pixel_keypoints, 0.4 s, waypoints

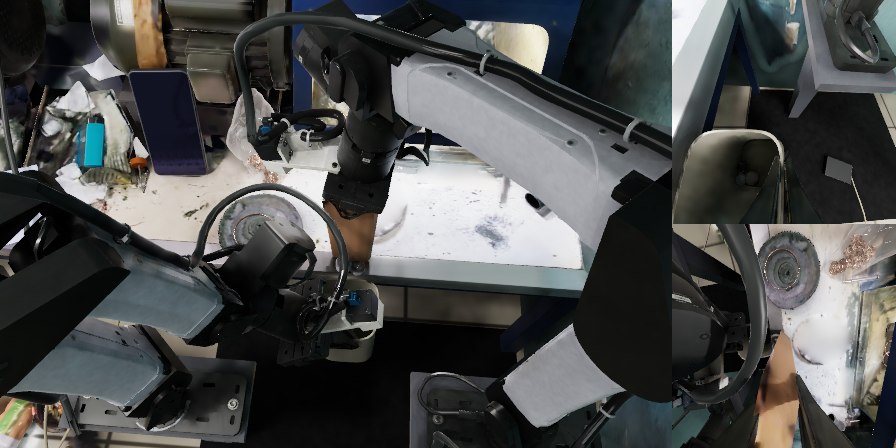R 16 -25 616, -15 44 88, 22 -86 47, 22. L 17 155 691, 72 42 54, -9 84 -53, 4. Camera 680, 0 -46 -89

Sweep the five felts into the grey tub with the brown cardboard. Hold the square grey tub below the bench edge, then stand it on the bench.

R532390492507496494510475479 L442628503511683505513662502
